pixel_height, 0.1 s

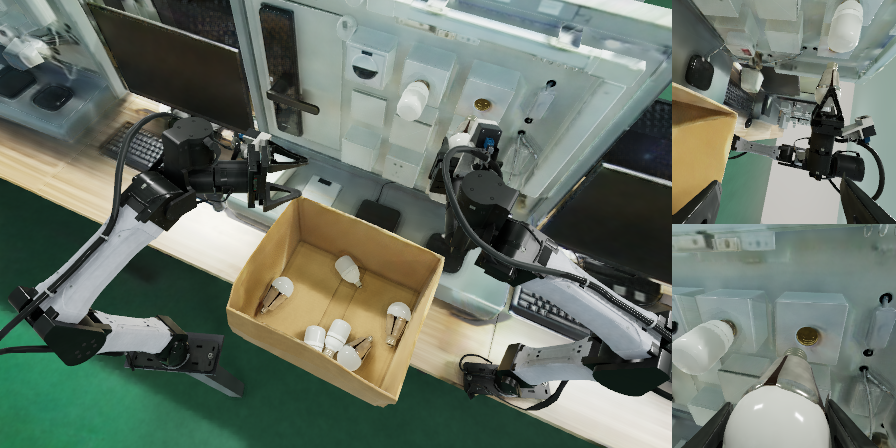R 230 496 455, 18 2 98, 98 2 -18, 60. L -61 549 423, 97 20 16, 18 -98 12, 77. Camera 982, 1 86 51, 100 -1 0

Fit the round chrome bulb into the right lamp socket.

R467146486499503497474 L296180430499500500501
